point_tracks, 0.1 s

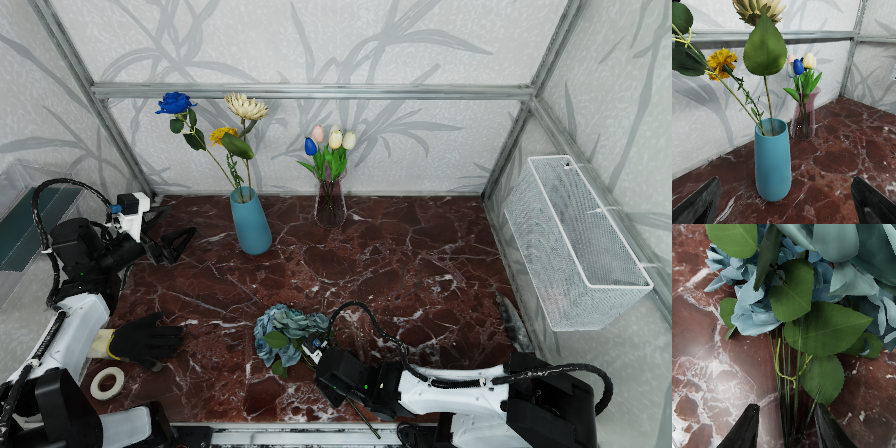R -27 334 807, -48 16 86, 66 -58 48, 37. L -344 -7 766, 65 -52 56, 76 49 -43, 95. Camera 885, 0 -64 -77
0: (351.8, 381.7, 0.704)
1: (315.8, 379.9, 0.794)
2: (332.6, 360.4, 0.821)
10: (123.0, 252.0, 0.699)
11: (192.9, 233.9, 0.742)
12: (162.8, 208.4, 0.791)

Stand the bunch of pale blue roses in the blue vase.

0: (344.0, 377.9, 0.718)
1: (308.0, 374.9, 0.806)
2: (324.8, 355.8, 0.833)
10: (123.0, 252.1, 0.699)
11: (192.9, 233.9, 0.742)
12: (162.7, 208.4, 0.791)
